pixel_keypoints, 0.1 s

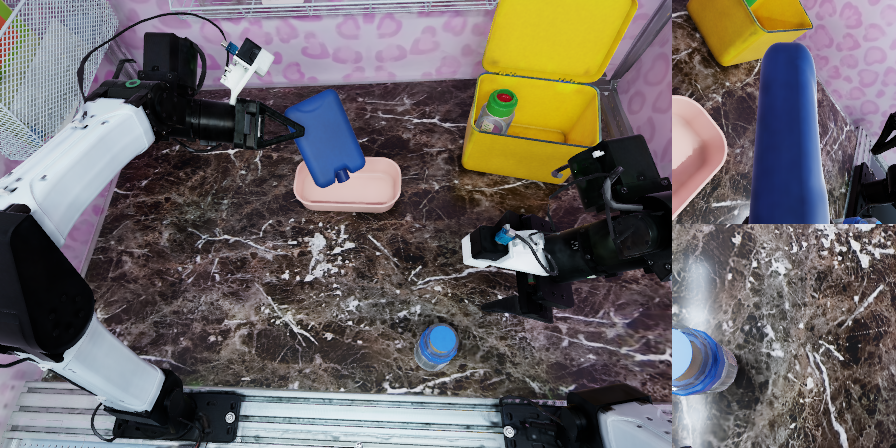R 206 69 525, -54 30 78, 7 -91 40, 81. L -63 -140 587, 95 5 29, 28 21 -94, 25. Camera 699, -8 -46 -88

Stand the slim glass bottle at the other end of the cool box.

R734579501656685478638569497 L375347500459361520457362481
